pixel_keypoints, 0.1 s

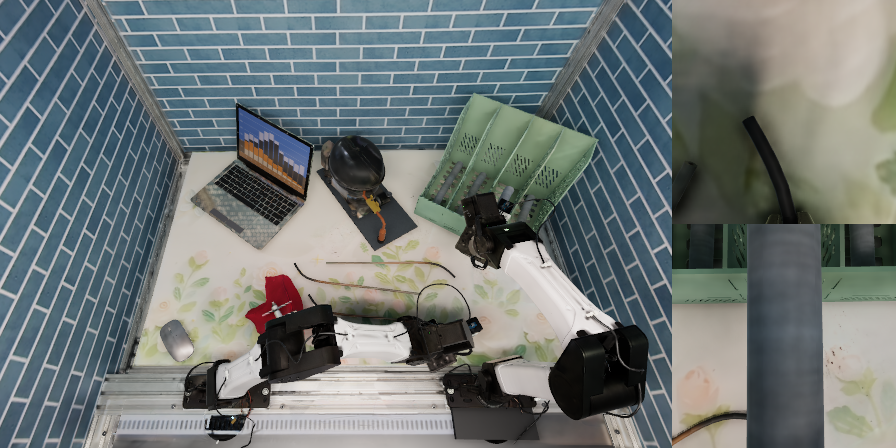R 352 58 876, 29 10 95, 83 46 -30, 16. L 264 302 887, 49 27 83, 36 80 -48, 5. Camera 935, -2 -51 -86

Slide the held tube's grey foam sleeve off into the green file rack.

R647532500638532497646538503 L592682499607686501603676497
